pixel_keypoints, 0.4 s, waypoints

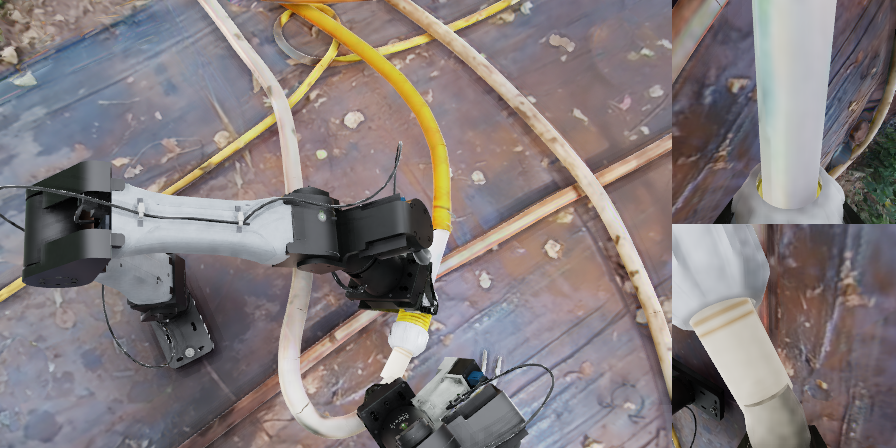R 55 222 827, -26 -13 96, 53 81 26, 25. L 109 110 876, 56 52 64, 77 -5 -64, 46. Camera 1003, 0 -29 -96

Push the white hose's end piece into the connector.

R582815499540758504549775495 L533558500587623518573622484
